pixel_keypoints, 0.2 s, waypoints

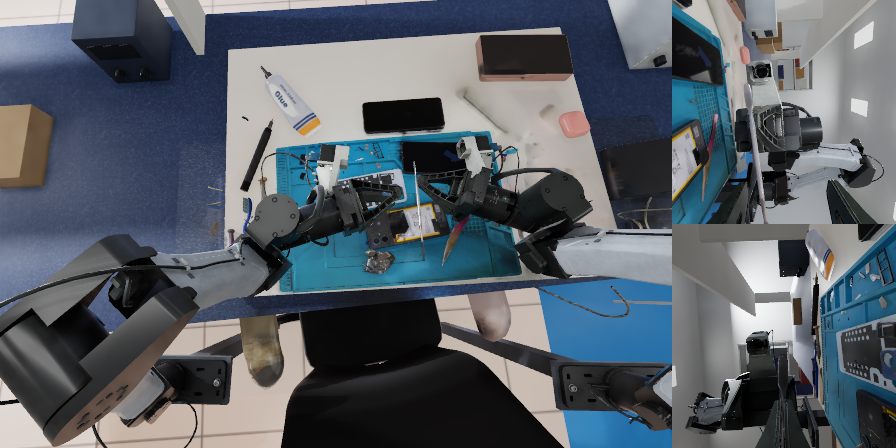R 151 -73 528, -94 -32 12, 3 26 96, 4. L 87 -42 489, 95 -30 5, 0 -18 -98, 56. Camera 608, -1 -22 -98

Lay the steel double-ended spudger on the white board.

R657466472588428467585434459 L495496517569448516560470521
